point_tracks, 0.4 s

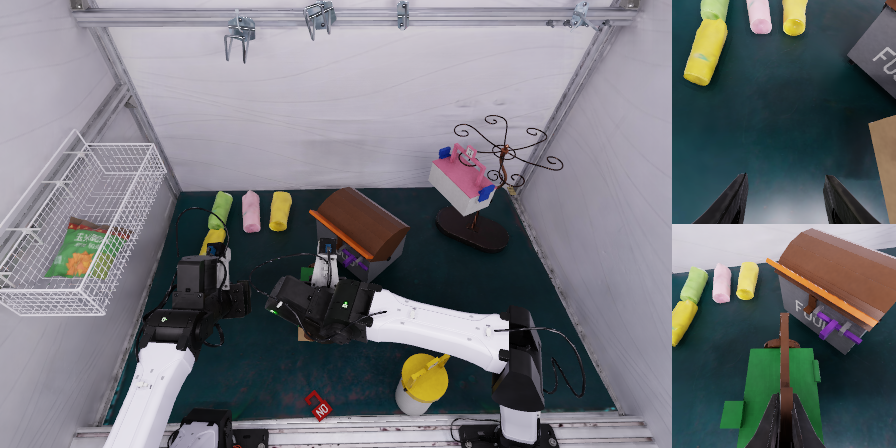R -30 120 748, -8 -23 97, 99 7 10, 9. L -221 149 780, 9 -4 100, 99 -8 -9, 55. Camera 875, 0 -65 -76
0: (324.8, 307.1, 0.632)
1: (315.1, 280.7, 0.747)
2: (328.7, 281.4, 0.750)
10: (211.2, 307.2, 0.661)
11: (251.7, 291.1, 0.777)
12: (218.4, 293.2, 0.784)

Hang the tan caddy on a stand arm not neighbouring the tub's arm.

0: (342.8, 281.9, 0.597)
1: (330.2, 254.0, 0.710)
2: (340.0, 255.2, 0.713)
10: (223.4, 300.0, 0.673)
11: (263.0, 282.6, 0.785)
12: (234.0, 281.4, 0.795)
